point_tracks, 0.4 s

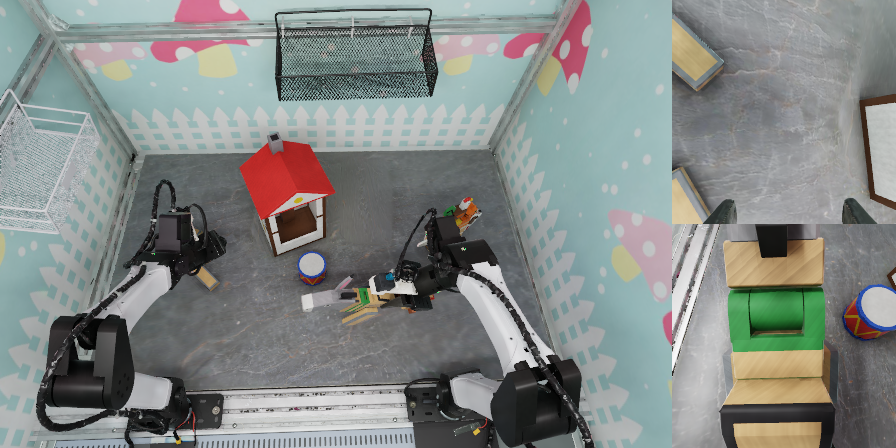R 104 157 861, -70 40 58, -17 -89 41, 31. L -311 59 1013, 15 -10 98, 87 -46 -18, 59. Camera 986, 2 -51 -86
0: (431.8, 279.0, 0.790)
1: (387.3, 308.9, 0.850)
2: (382.0, 285.7, 0.871)
10: (188.2, 255.6, 0.895)
11: (225.5, 240.2, 1.005)
12: (199.9, 254.4, 1.020)

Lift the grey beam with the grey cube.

0: (434.8, 289.9, 0.782)
1: (390.3, 314.2, 0.849)
2: (388.1, 305.0, 0.859)
10: (184.2, 252.3, 0.903)
11: (211.6, 248.9, 1.028)
12: (185.5, 268.8, 1.013)
